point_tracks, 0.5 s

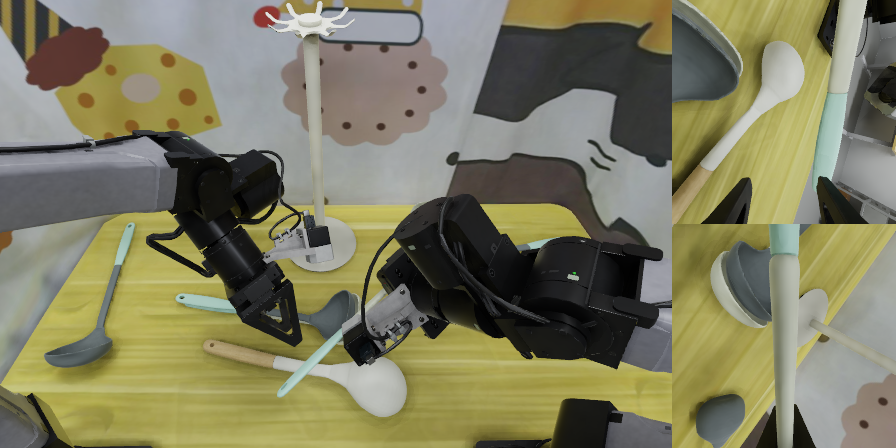R 75 75 475, -34 4 94, -58 -80 -18, 6. L -62 134 443, 53 82 21, 35 1 -94, 49. Camera 552, 0 -67 -75
0: (446.3, 291.8, 0.363)
1: (395.7, 286.2, 0.478)
2: (385.4, 271.7, 0.473)
10: (232.1, 253.1, 0.418)
11: (294.2, 336.9, 0.411)
12: (282.3, 320.9, 0.476)

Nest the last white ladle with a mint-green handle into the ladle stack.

0: (443.8, 286.7, 0.366)
1: (395.6, 277.0, 0.482)
2: (387.9, 265.7, 0.478)
10: (241.6, 269.1, 0.412)
11: (306.1, 354.0, 0.402)
12: (294.4, 335.3, 0.468)
